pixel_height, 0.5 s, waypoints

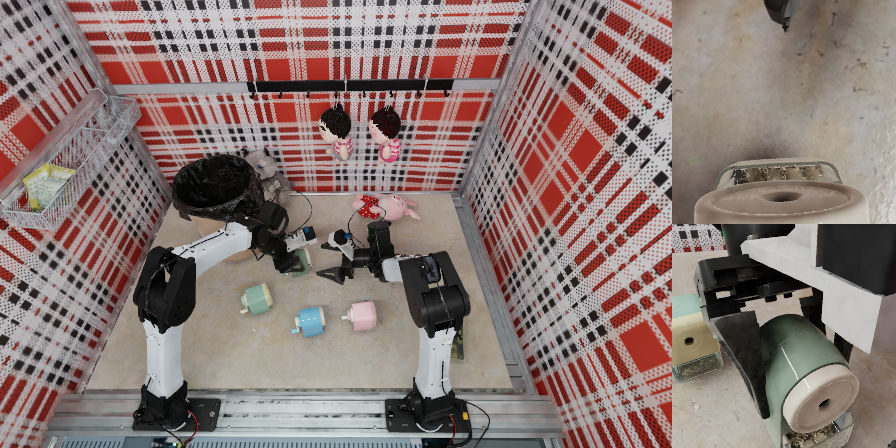R -50 785 518, -97 21 11, 11 2 99, 94. L -131 827 540, 49 86 13, 33 -5 -94, 58. Camera 900, -1 77 64, 100 2 0

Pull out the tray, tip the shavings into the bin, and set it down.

R325261116501501501500 L300256128503533488490
